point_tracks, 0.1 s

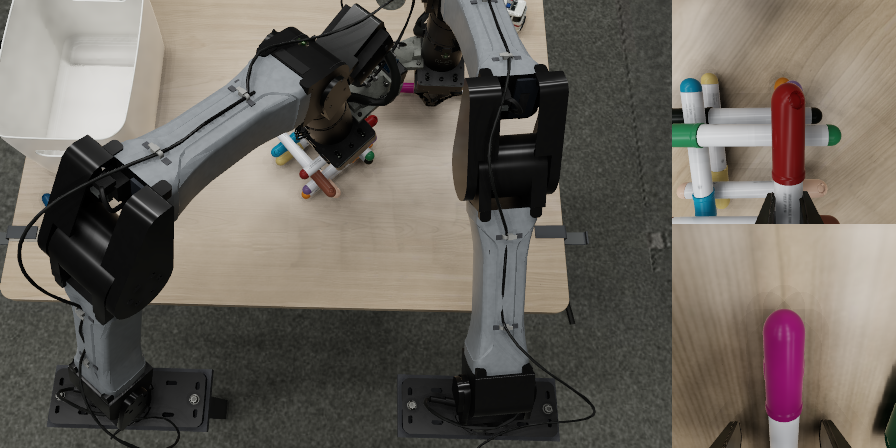R 147 -209 952, 0 32 95, 5 -95 32, 45. L 6 -108 838, 16 17 97, 65 72 -23, 13. Camera 855, 0 -31 -95
0: (444.8, 40.5, 0.838)
1: (431.8, 106.4, 0.941)
2: (431.6, 69.3, 0.962)
10: (324.8, 113.4, 0.722)
11: (348.6, 152.5, 0.834)
12: (332.3, 135.4, 0.842)

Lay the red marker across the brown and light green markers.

0: (443.1, 45.9, 0.847)
1: (430.2, 109.9, 0.951)
2: (430.1, 72.4, 0.971)
10: (323.2, 121.4, 0.734)
11: (344.9, 159.0, 0.847)
12: (331.4, 144.4, 0.854)
